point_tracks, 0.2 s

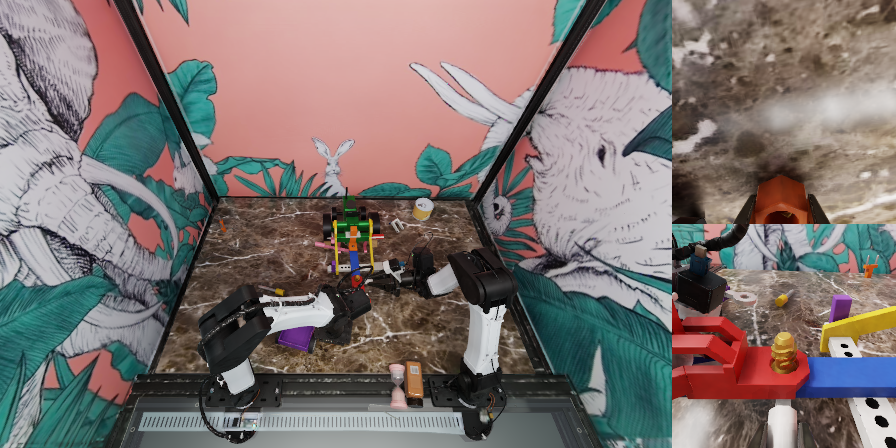R 117 192 914, -99 9 7, -3 -78 62, 16. L -8 347 829, -1 62 78, 99 14 -9, 26. Camera 880, 2 -63 -77
0: (406.8, 278.4, 0.906)
1: (371.3, 286.2, 0.903)
2: (370.2, 276.4, 0.925)
10: (333.5, 324.7, 0.735)
11: (340.7, 339.1, 0.827)
12: (325.9, 336.5, 0.831)

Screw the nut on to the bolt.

0: (406.8, 278.4, 0.906)
1: (371.1, 284.3, 0.907)
2: (370.4, 278.2, 0.921)
10: (332.2, 317.5, 0.709)
11: (335.4, 332.4, 0.802)
12: (328.7, 331.5, 0.803)
